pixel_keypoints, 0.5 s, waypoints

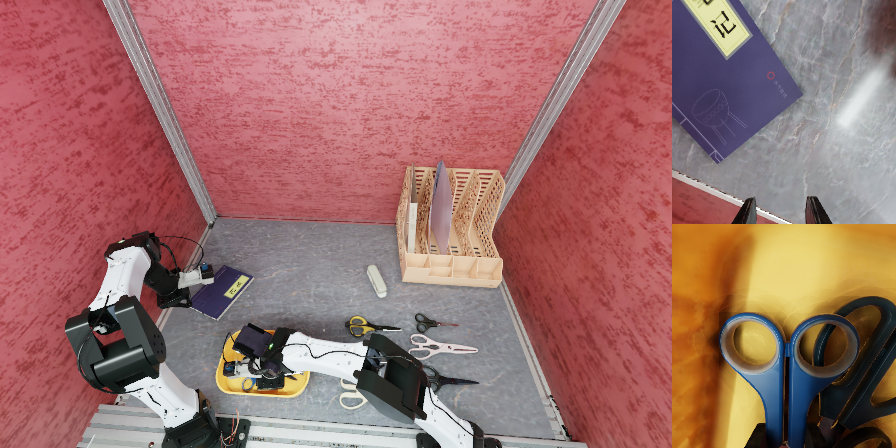R -189 413 771, -31 63 71, -12 -77 63, 20. L -427 219 806, 16 64 75, 45 63 -63, 29. Camera 862, 0 -69 -72

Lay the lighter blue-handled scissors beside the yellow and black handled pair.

R429692447424720461424707445 L326583500353626496351602503
